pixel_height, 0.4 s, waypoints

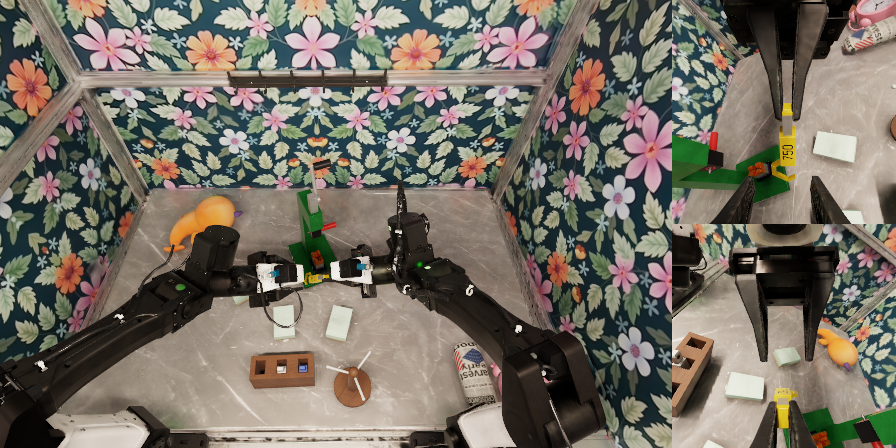R -21 648 400, -95 31 6, -8 -45 89, 8. L -87 653 398, 81 48 33, 9 47 -88, 40. Camera 885, -1 77 64, 100 1 0

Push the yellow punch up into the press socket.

R328276237500500500492 L312280209497502497500
